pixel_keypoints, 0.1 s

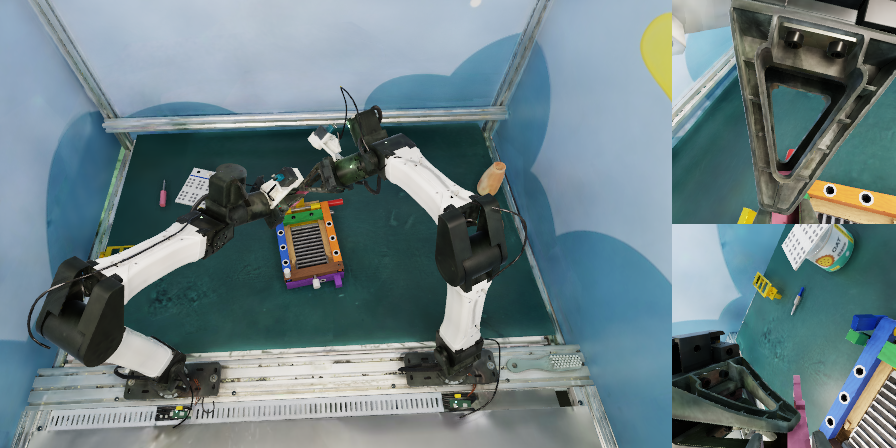R -64 -82 899, -87 30 39, 40 0 92, 24. L -86 -68 900, 74 -28 61, 49 85 -21, 13. Camera 946, 0 -54 -84

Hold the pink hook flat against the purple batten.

R519418502468444508476447501 L416475500465460502460450499
